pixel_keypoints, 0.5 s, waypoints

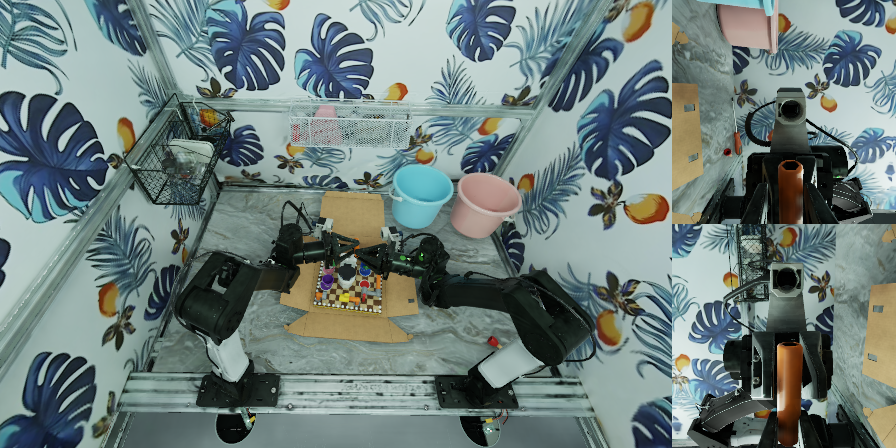R 66 83 767, -96 -21 17, -1 66 75, 14. L 50 62 788, 98 -13 17, 4 -67 -74, 25. Camera 854, 3 -64 -76

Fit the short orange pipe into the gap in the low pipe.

R568560500524542504523549496 L476542498518529507517536489
